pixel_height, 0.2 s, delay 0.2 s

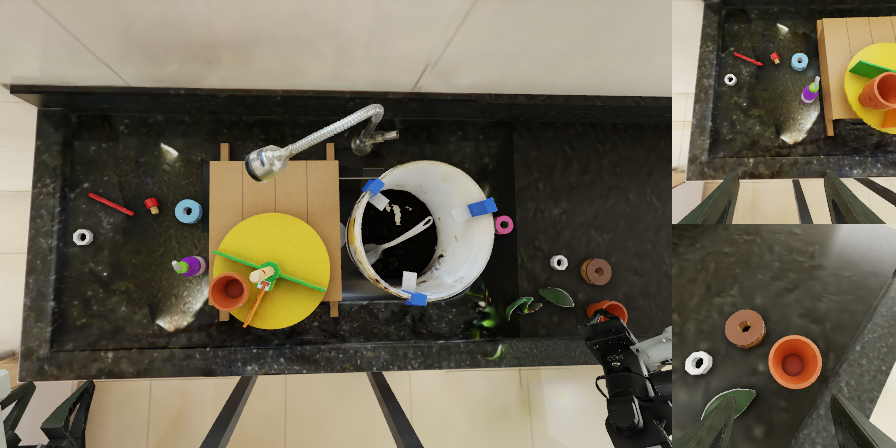R 585 605 -153, 55 71 44, 62 1 -79, 77. L -316 430 -173, 1 82 57, 100 0 -1, 69. Camera 692, 6 99 8, 100 -6 0

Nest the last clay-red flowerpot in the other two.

R617328079500505499500 L056392262500500500499
